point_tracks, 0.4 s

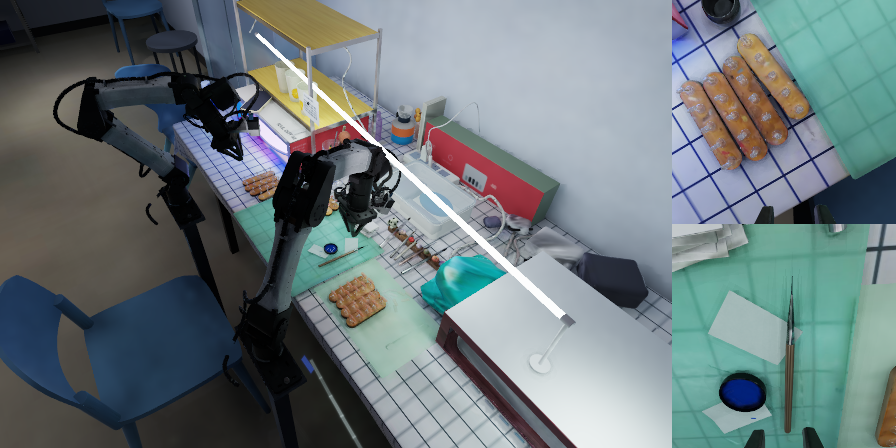R 46 18 1151, -11 75 65, 50 61 -62, 18. L -291 -208 1269, 42 64 65, 4 70 -71, 19. Camera 907, -1 -72 -70
0: (359.1, 195.8, 1.073)
1: (349.2, 226.4, 1.163)
2: (356.5, 235.1, 1.139)
10: (215.4, 123.6, 1.191)
11: (238.8, 158.9, 1.255)
12: (240.3, 151.3, 1.283)

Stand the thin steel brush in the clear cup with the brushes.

0: (358.4, 196.7, 1.071)
1: (348.3, 227.8, 1.160)
2: (355.4, 236.2, 1.137)
10: (215.5, 123.6, 1.191)
11: (238.7, 159.0, 1.255)
12: (240.3, 151.3, 1.283)
